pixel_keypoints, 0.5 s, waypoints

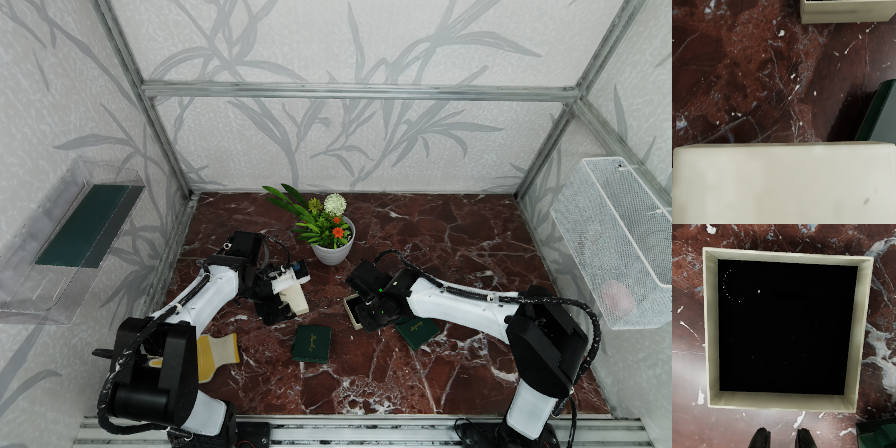R 94 234 873, -10 42 90, 91 -32 25, 15. L -124 188 865, 47 40 78, 37 72 -59, 87. Camera 885, 1 -63 -77

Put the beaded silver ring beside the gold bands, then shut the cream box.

R540624494523637499533631496 L419594500457639503445588497
